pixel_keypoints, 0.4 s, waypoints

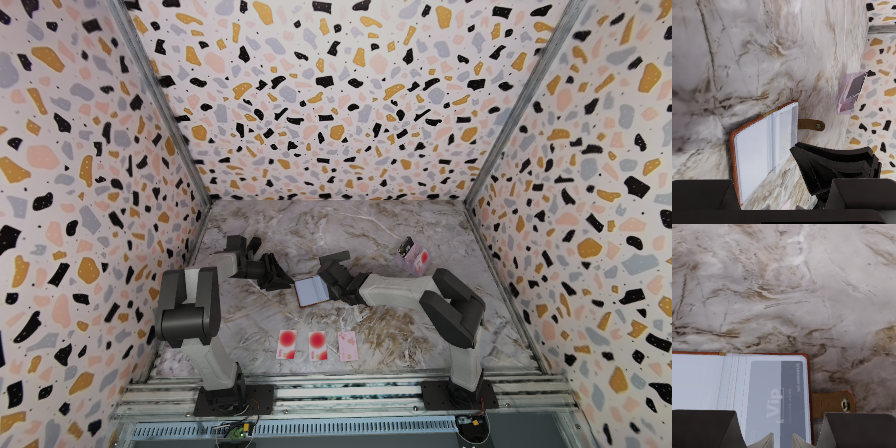R -2 228 941, -23 -1 97, 95 -21 22, 16. L -149 193 883, 78 19 60, 54 -68 -49, 22. Camera 883, 3 -66 -75

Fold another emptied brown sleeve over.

R514613508492603495504600506 L418586500456585503452594497
